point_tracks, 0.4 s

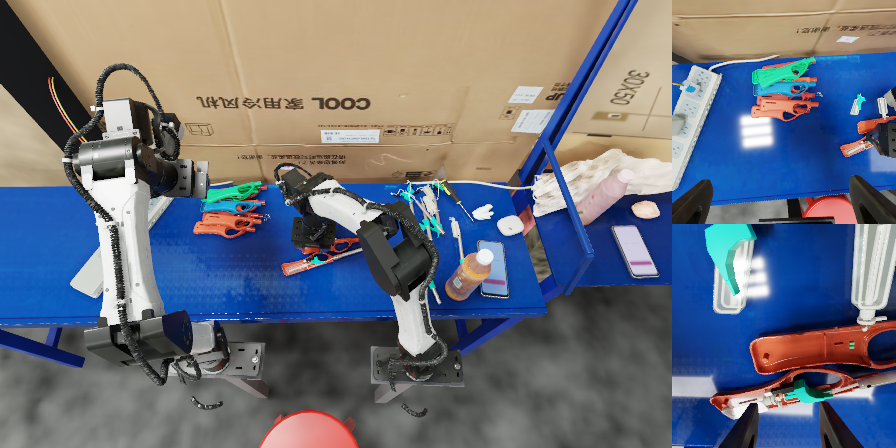R -60 62 996, -9 54 84, 99 10 4, 40. L -302 -81 769, 1 1 100, 100 3 -1, 94. Camera 951, 2 -48 -88
0: (314.5, 222.7, 0.896)
1: (300.8, 247.1, 0.995)
2: (324.3, 249.3, 0.997)
10: (152.9, 174.3, 0.649)
11: (211.2, 183.7, 0.768)
12: (153.5, 182.0, 0.769)

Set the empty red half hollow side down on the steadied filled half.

0: (318.5, 215.7, 0.891)
1: (298.7, 247.5, 0.972)
2: (315.9, 235.0, 1.005)
10: (152.9, 174.3, 0.648)
11: (211.2, 183.7, 0.768)
12: (153.5, 182.0, 0.769)
